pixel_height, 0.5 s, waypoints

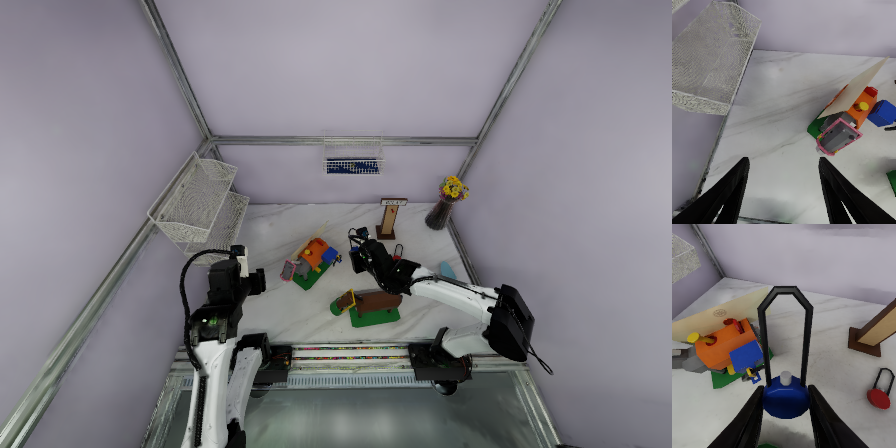R 85 694 436, -34 57 75, 92 5 39, 41. L -267 643 323, -9 64 77, 99 0 12, 71. Camera 892, 1 77 63, 100 -1 0

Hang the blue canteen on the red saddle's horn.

R327274175456491477459 L250273249500500500501
